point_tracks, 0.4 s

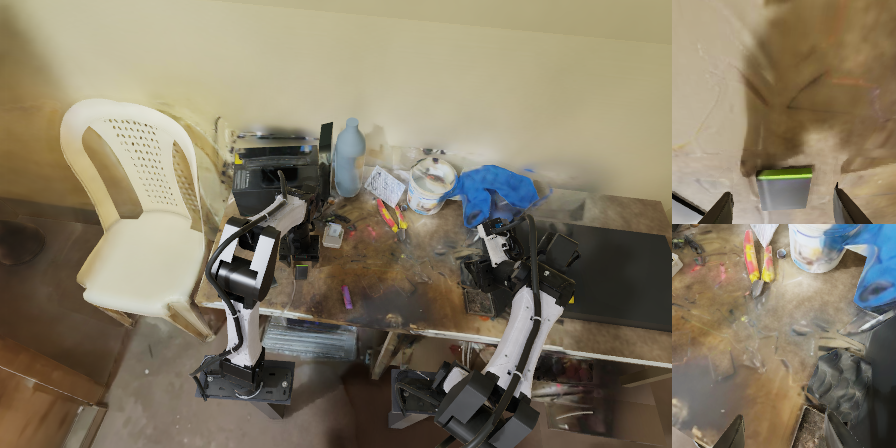R 321 87 866, -25 -16 95, 94 -27 20, 44. L -95 109 1044, -1 65 76, 100 2 -1, 57. Camera 970, 2 -53 -85
0: (514.5, 277.9, 0.751)
1: (465.3, 266.6, 0.859)
2: (489.5, 258.3, 0.872)
10: (298.0, 236.6, 0.952)
11: (315.2, 264.1, 1.043)
12: (287.0, 263.6, 1.044)

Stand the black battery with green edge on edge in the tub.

10: (298.5, 239.6, 0.963)
11: (315.6, 266.6, 1.054)
12: (287.7, 266.2, 1.054)
